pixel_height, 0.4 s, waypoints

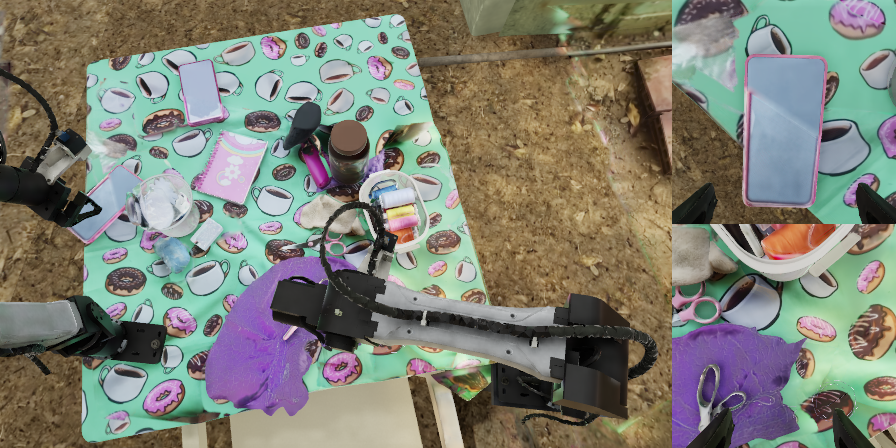R 45 716 123, 17 93 32, 92 -3 -40, 67. L -488 735 311, 19 95 24, 83 -2 -56, 93. Camera 810, -1 94 33, 100 1 0

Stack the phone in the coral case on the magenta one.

R400298118495498511501 L080198064503508499500
